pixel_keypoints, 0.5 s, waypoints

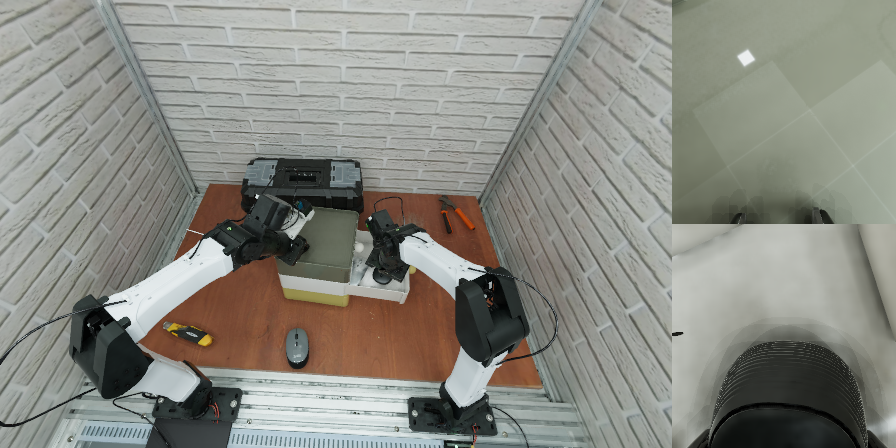R 149 131 886, 6 38 92, 87 44 -24, 60. L -93 54 783, 40 9 91, 79 47 -39, 31. Camera 859, 1 -64 -77

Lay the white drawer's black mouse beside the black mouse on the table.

R562549369548563380562571394 L438534512469546513457533509
